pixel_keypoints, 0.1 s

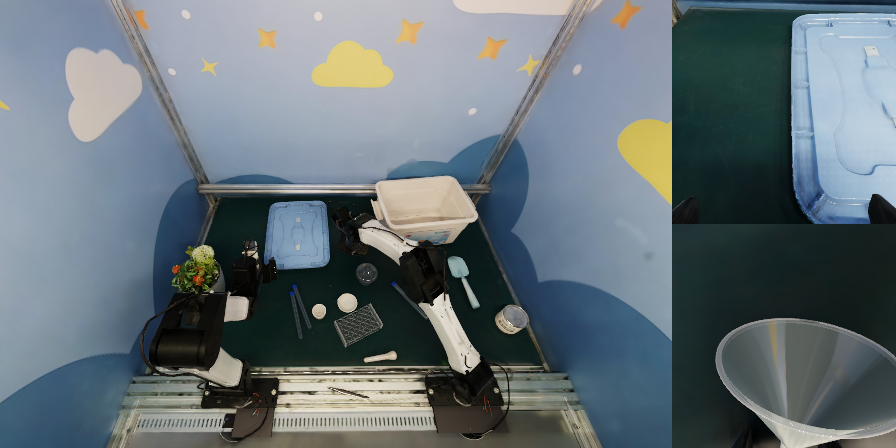R 67 97 1046, 3 34 94, 96 25 -12, 34. L -270 130 945, -10 -37 93, 99 -7 8, 96. Camera 884, 0 -64 -77

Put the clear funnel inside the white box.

R518523499512535498523539500 L416585500
